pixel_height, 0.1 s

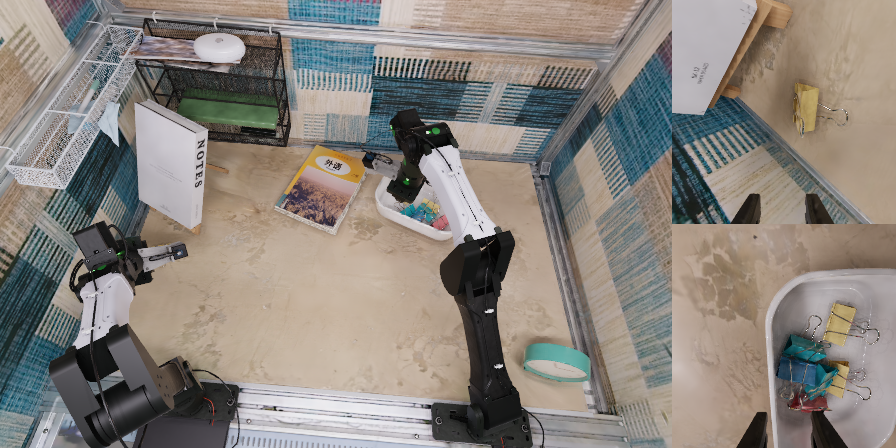R 171 779 567, -2 98 21, 49 -17 85, 24. L -435 812 417, -17 75 64, 20 66 -72, 25. Camera 928, 1 85 52, 100 -1 0

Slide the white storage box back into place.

R401198146495500499499 L142253116500500500501
